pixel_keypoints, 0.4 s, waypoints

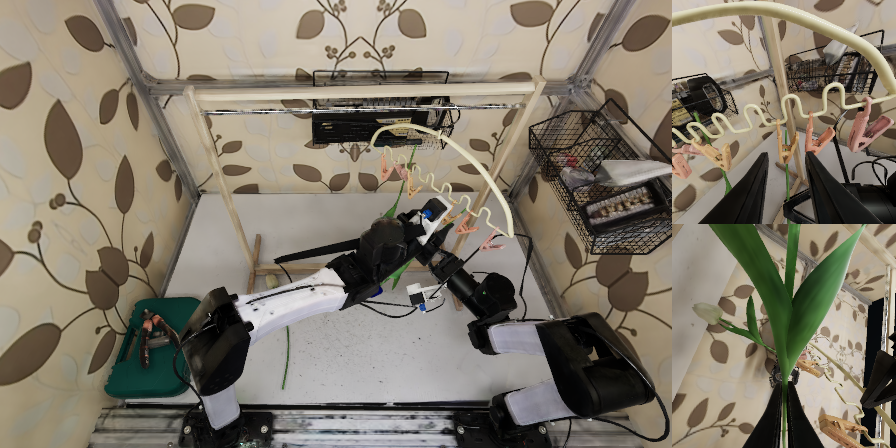R 215 58 812, -61 -69 38, -25 -29 -92, 5. L 217 -8 704, 78 -47 42, 62 70 -36, 41. Camera 892, -1 -64 -77

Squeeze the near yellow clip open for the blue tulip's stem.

R627588490591530480591527487 L563538500
